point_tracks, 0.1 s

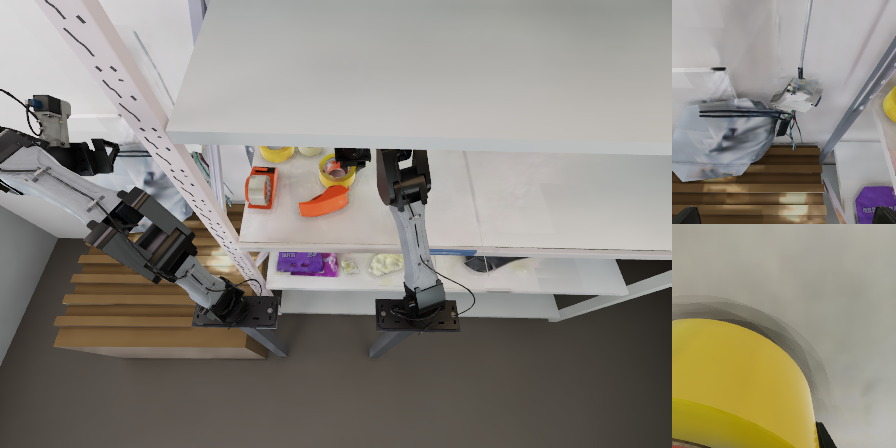R 46 -167 1001, -2 46 89, 100 -5 4, 27. L -518 -162 690, 1 -47 88, 100 1 -1, 92. Camera 851, 1 -46 -89
0: (353.4, 143.6, 0.895)
1: (343.3, 170.5, 1.000)
2: (358.4, 169.9, 1.002)
10: (48.1, 165.4, 0.584)
11: (119.1, 148.2, 0.690)
12: (66.8, 148.0, 0.691)

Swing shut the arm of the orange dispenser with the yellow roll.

0: (353.5, 141.5, 0.888)
1: (347.9, 168.5, 0.994)
2: (354.4, 168.2, 0.994)
10: (48.0, 165.3, 0.584)
11: (119.0, 148.2, 0.690)
12: (66.8, 148.0, 0.691)
